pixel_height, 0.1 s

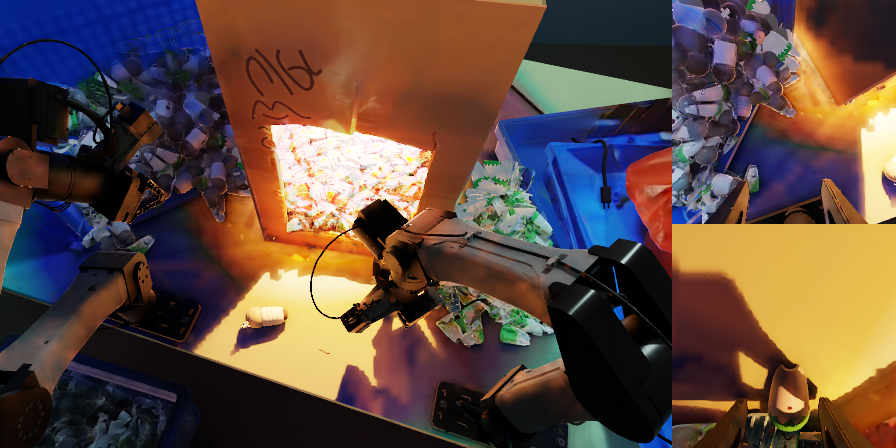R 116 714 248, 6 100 3, -51 0 86, 52. L -283 537 364, 33 83 45, 81 0 -58, 52. Camera 1107, 0 87 49, 100 0 0

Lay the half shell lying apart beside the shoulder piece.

R402304391500500500501 L147188576502502499500
